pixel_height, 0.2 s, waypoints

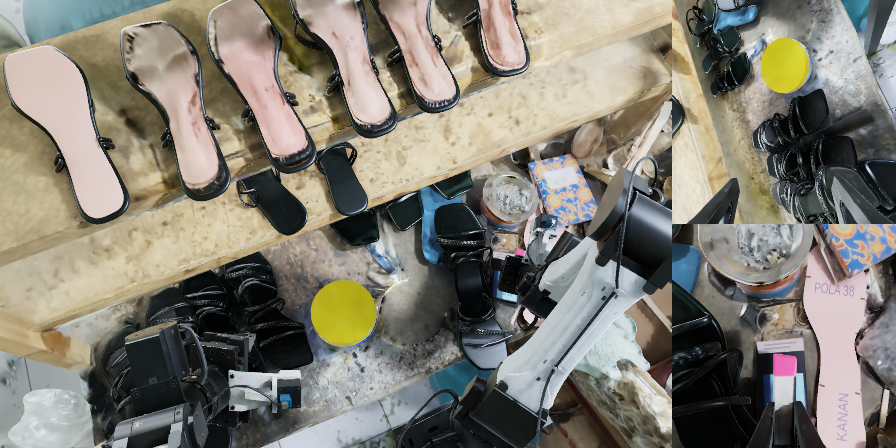R 347 960 304, 10 86 50, 97 4 -25, 15. L -124 767 106, 33 82 46, -1 49 -87, 68. Camera 1056, 0 92 38, 100 0 0

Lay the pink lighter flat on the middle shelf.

R526250150507495498497 L248362289500500500501
